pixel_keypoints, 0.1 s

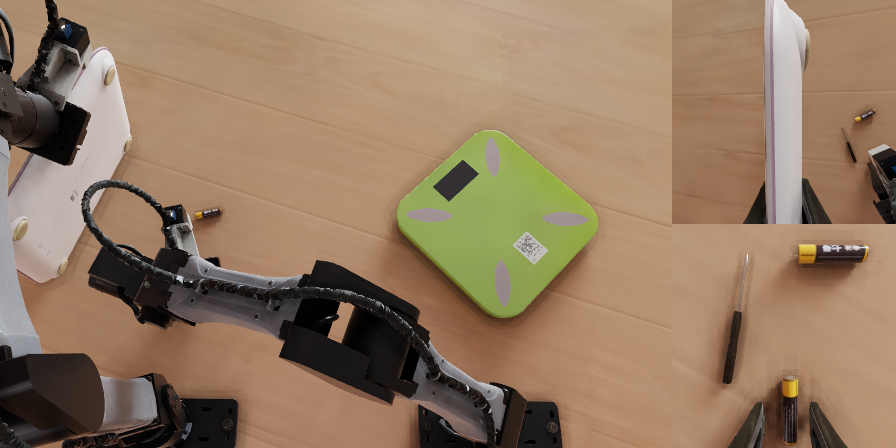R -216 84 862, -7 -4 100, 98 -20 6, 33. L -332 -117 673, -10 -9 99, 92 38 12, 21. Camera 849, 0 -36 -93

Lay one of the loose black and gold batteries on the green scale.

R350598503350586503380576502 L184342500238362498222352502
